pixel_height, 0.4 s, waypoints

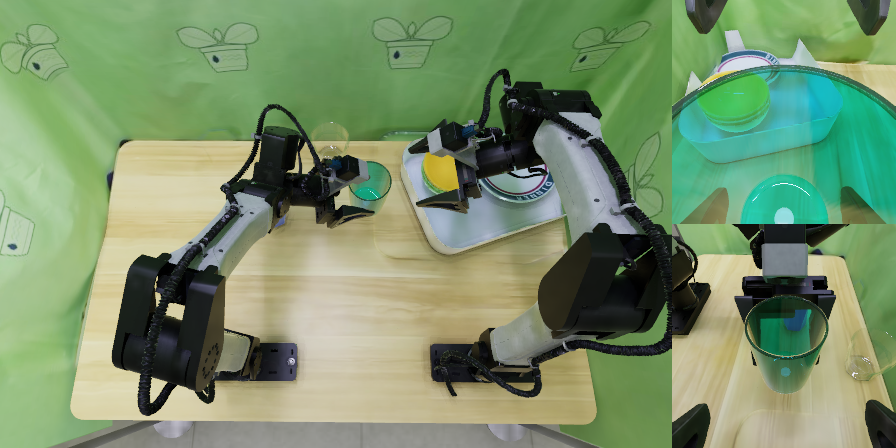R 133 601 278, -90 44 -6, -7 0 100, 94. L 46 671 273, 93 35 6, 7 -1 -100, 67. Camera 830, -1 95 31, 100 1 0

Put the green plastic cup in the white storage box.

R377183209501500500500 L365195159500500500459
